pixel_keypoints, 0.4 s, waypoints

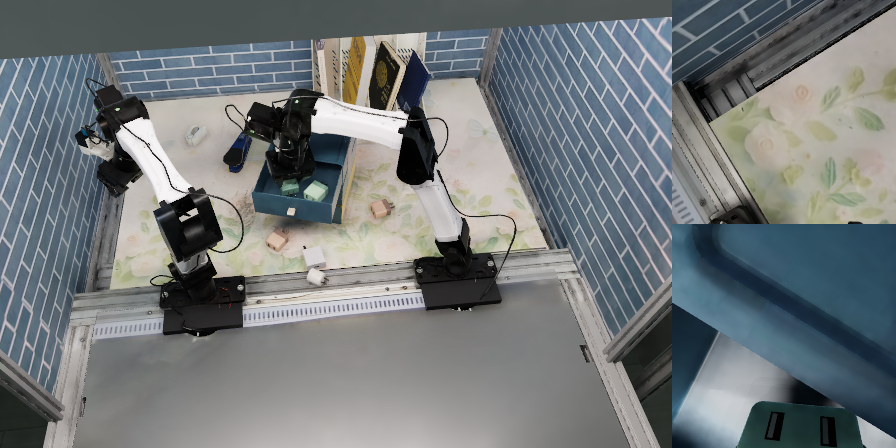R -112 -101 1281, -15 48 87, 94 -20 27, 42. L -465 -88 1194, -39 48 79, 42 -67 61, 57. Camera 1150, 0 -61 -79

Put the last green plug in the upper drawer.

R455394503441442503461436501 L295393501300425499279456502
